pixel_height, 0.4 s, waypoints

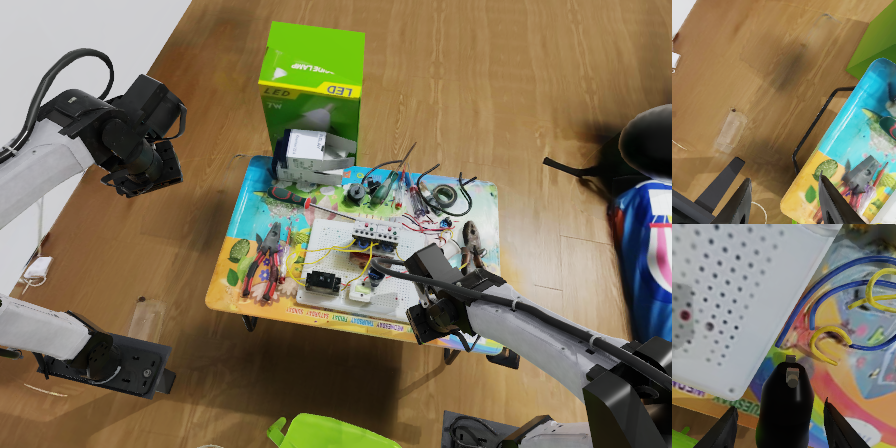R 185 791 215, 3 99 15, 94 -8 34, 57. L -318 617 422, -15 93 33, 92 1 38, 46. Camera 814, 0 88 48, 100 0 0

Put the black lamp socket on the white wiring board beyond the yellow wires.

R433322022499499501499 L159181196500500500501
